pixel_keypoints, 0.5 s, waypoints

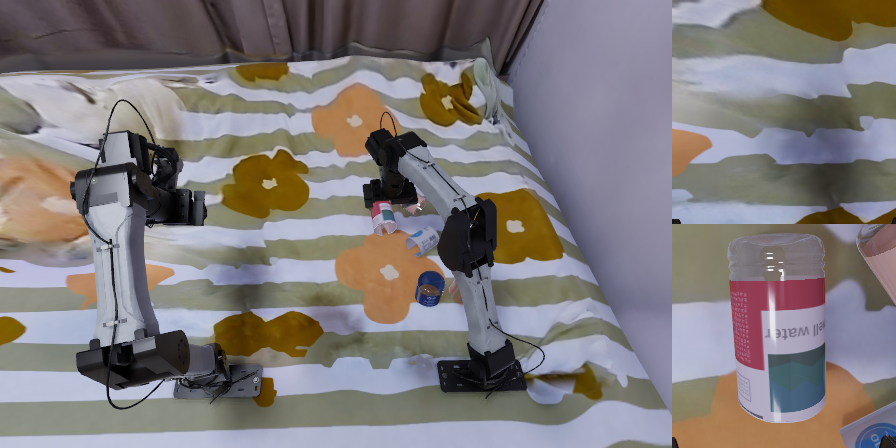R 143 -51 985, 2 47 88, 100 -8 2, 91. L -322 -23 736, 0 12 99, 100 -1 0, 92. Camera 899, 0 -55 -83

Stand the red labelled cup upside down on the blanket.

R547452611525494590563488593 L317469500374484500320484500
